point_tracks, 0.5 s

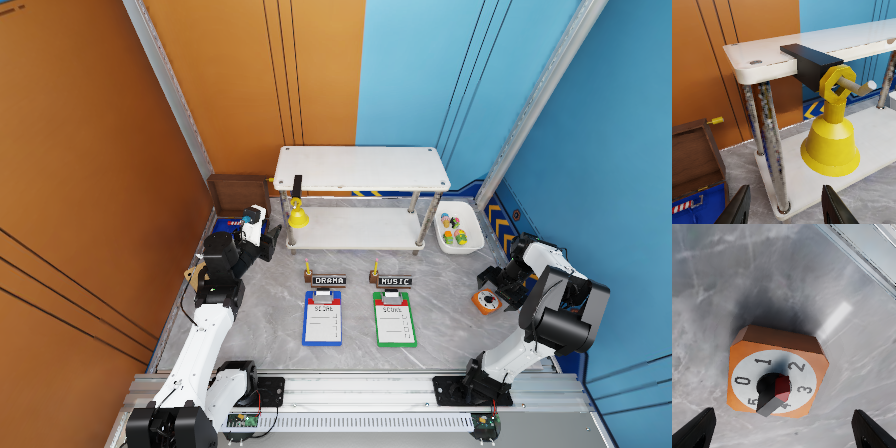R 497 232 870, -2 68 73, 57 61 -55, 89. L -177 3 748, 38 -61 69, 91 37 -17, 47. Camera 863, 1 -65 -76
0: (511.9, 276.9, 0.782)
1: (478.7, 285.0, 0.900)
2: (509.3, 311.1, 0.839)
10: (243.6, 256.0, 0.665)
11: (281.5, 229.9, 0.743)
12: (260.0, 220.7, 0.754)

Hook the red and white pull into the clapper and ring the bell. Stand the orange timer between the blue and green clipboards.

0: (514.5, 274.1, 0.770)
1: (476.9, 290.1, 0.868)
2: (514.0, 297.3, 0.854)
10: (232.4, 246.3, 0.696)
11: (272.5, 232.3, 0.785)
12: (254.5, 218.0, 0.792)
